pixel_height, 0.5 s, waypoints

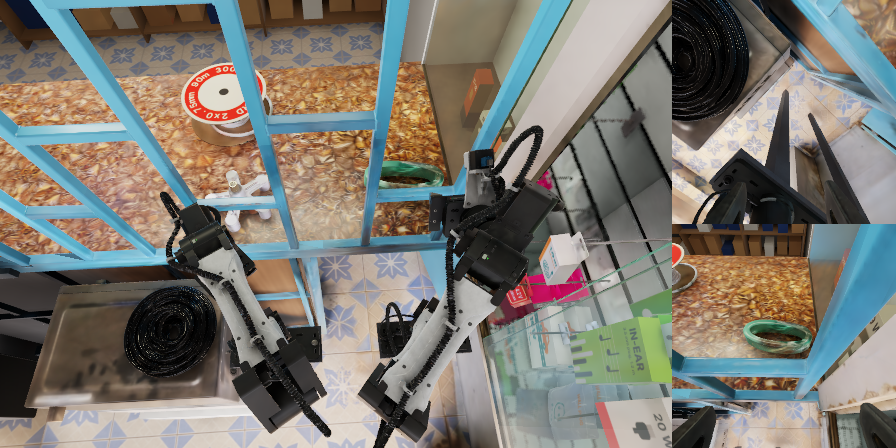R 216 595 368, -6 54 84, 100 -1 8, 94. L -240 781 269, -13 99 9, 68 3 73, 53. Camera 933, -1 89 46, 100 2 0

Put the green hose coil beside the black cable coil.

R459196338 L276280187500577491499
